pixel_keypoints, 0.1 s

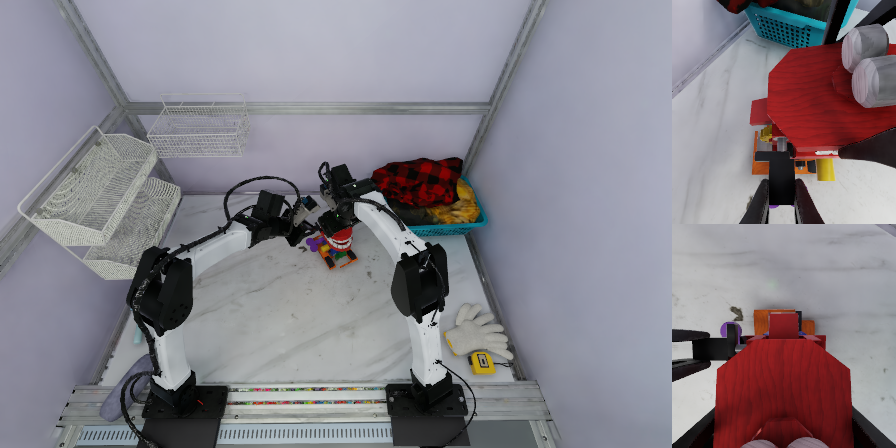R 3 6 895, -21 31 93, 85 -42 33, 80. L -79 16 911, 66 7 75, 52 68 -52, 17. Camera 883, 1 -62 -79

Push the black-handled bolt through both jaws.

R511482501494508509510496493 L443505499476512504472506494
